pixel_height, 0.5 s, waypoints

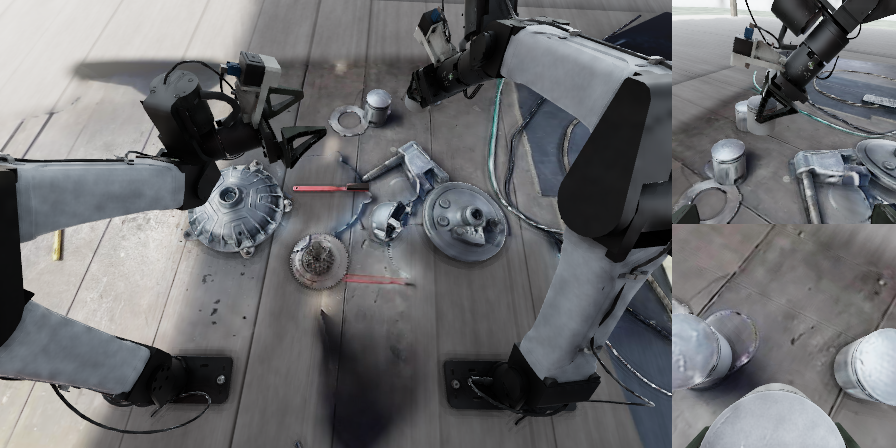R 178 450 506, -29 78 55, 88 -1 48, 57. L -52 361 352, 90 8 42, 43 -5 -90, 91. Camera 548, -1 92 39, 100 1 0

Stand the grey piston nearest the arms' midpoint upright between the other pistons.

R418106051496503499460 L305113187502496502501
